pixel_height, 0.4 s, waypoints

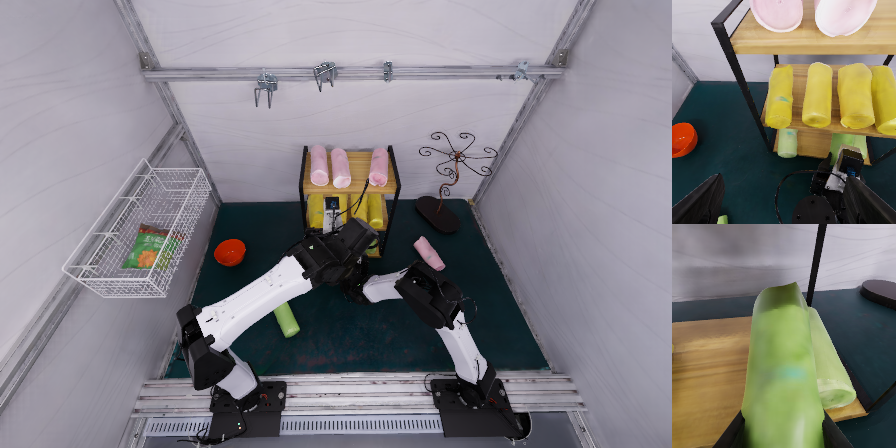R 71 823 582, 19 27 94, 98 0 -20, 40. L -24 558 459, -15 45 88, 99 8 13, 79. Camera 892, -1 76 65, 100 1 0

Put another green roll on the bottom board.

R355247049499493500460 L318247300499489509501
